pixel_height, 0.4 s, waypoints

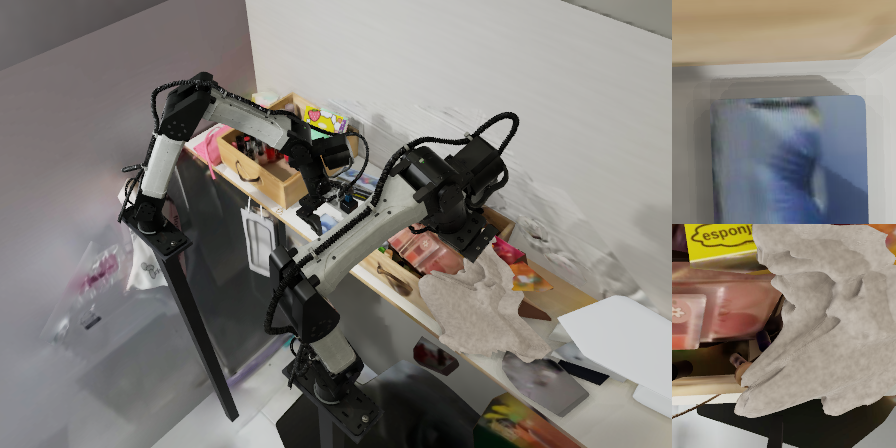R 213 708 570, 33 88 33, 71 0 -71, 94. L -6 967 817, 31 91 -28, -70 2 -71, 88. Camera 1014, 0 77 64, 100 0 0

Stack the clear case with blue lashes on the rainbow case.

R455234306 L332229020499497504501
